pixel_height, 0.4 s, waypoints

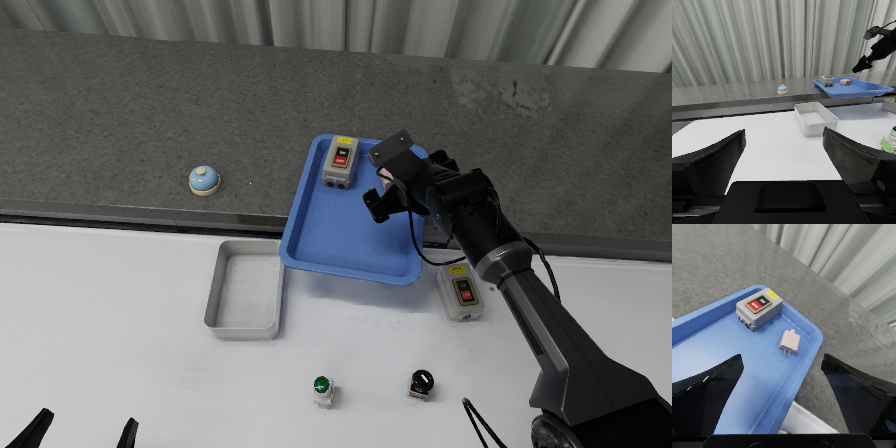R 105 483 433, -15 62 77, 86 -30 41, 92. L -306 526 70, 9 13 99, 99 8 -11, 100. Camera 689, 0 82 58, 100 0 0

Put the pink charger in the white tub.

R409134246509528537501 L087426163
